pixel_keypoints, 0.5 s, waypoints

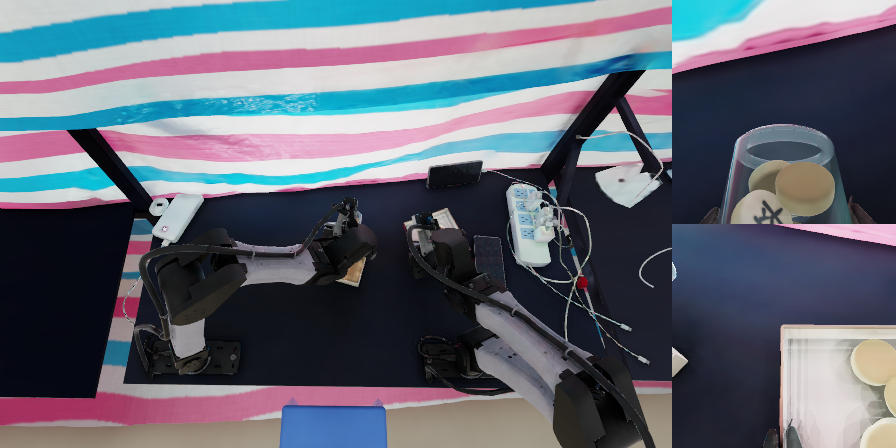R 192 53 903, -26 -32 91, 94 -31 15, 3. L 33 11 940, 19 -43 88, 98 18 -13, 60. Camera 898, -1 -46 -89

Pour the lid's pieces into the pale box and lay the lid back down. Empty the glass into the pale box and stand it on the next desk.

R604565500575534500581531499 L497564511519511486493504481
